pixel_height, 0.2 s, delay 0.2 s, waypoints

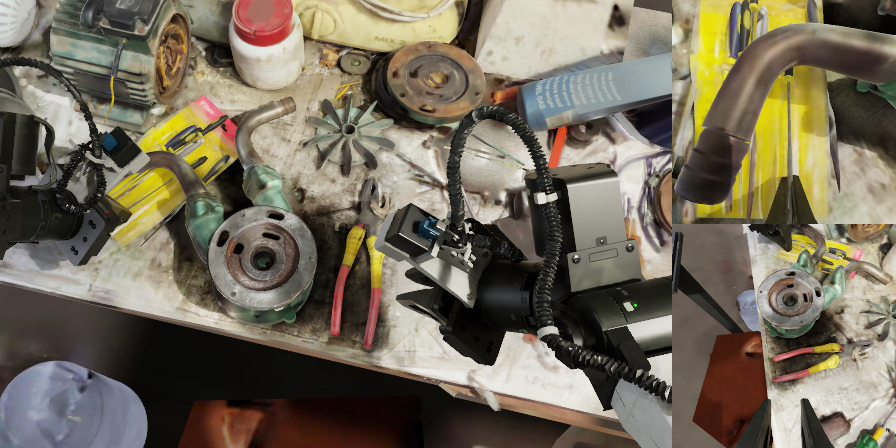R 71 625 189, -66 70 27, 40 2 92, 21. L -258 784 330, 42 84 35, 67 -3 -74, 2. Camera 806, 0 93 38, 100 0 0

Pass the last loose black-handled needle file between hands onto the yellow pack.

R413289181500500499501 L129200026502498500498
